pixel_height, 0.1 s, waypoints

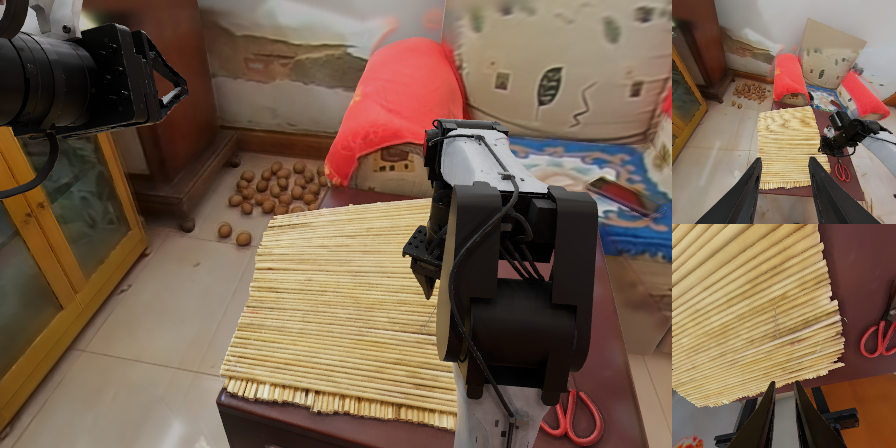R 149 507 457, 0 100 -2, 86 -1 -51, 21. L -162 169 390, 30 44 85, 94 -26 -20, 50. Camera 631, 0 63 77, 100 0 0

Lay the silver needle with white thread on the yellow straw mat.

R438294126501500500501 L153093462499500501500
